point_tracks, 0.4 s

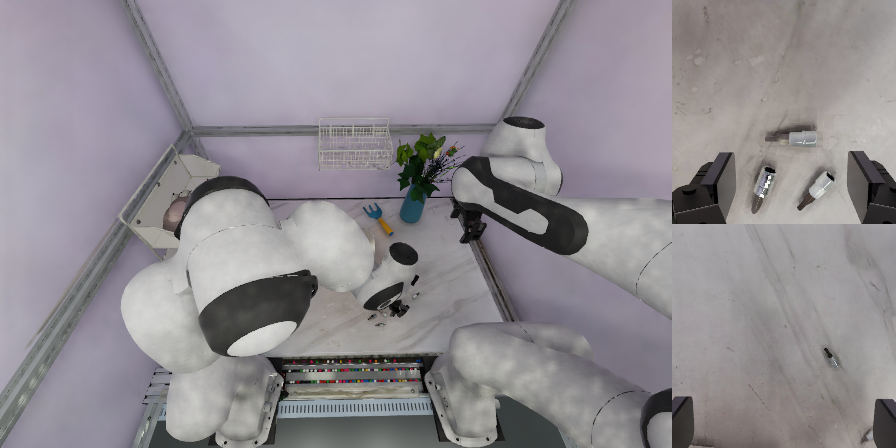R 357 12 732, 1 63 78, 0 78 -63, 85. L 163 277 843, 1 64 77, 76 50 -42, 54. Camera 893, 0 -63 -77
0: (476.5, 199.2, 0.639)
1: (453.5, 214.6, 0.765)
2: (464.6, 243.1, 0.699)
10: (390.3, 291.3, 0.751)
11: (394.2, 314.0, 0.827)
12: (375.6, 299.8, 0.859)

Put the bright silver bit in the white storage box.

10: (390.8, 291.9, 0.753)
11: (394.5, 314.3, 0.830)
12: (375.8, 300.2, 0.861)
